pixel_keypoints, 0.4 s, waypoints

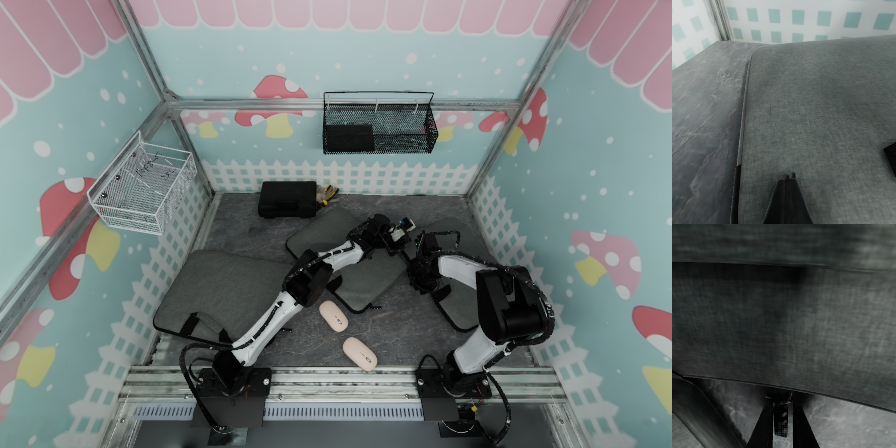R 272 208 970, -9 45 89, 38 84 -39, 10. L 269 60 1055, 87 0 49, 31 77 -55, 0. Camera 896, 2 -63 -78

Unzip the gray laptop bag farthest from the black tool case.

R588569511572577510575585516 L544531513569535517566529517
